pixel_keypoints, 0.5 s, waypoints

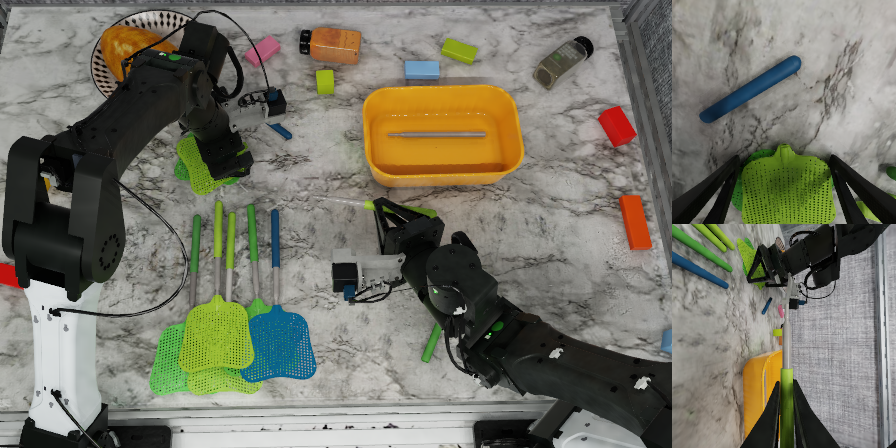R 61 -19 767, -47 -69 55, 3 -64 -77, 12. L -166 -125 940, 20 24 95, 36 88 -30, 91. Camera 850, 2 -36 -93

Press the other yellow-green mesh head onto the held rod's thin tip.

R595578500544487495546472507 L368338497408429497387340499
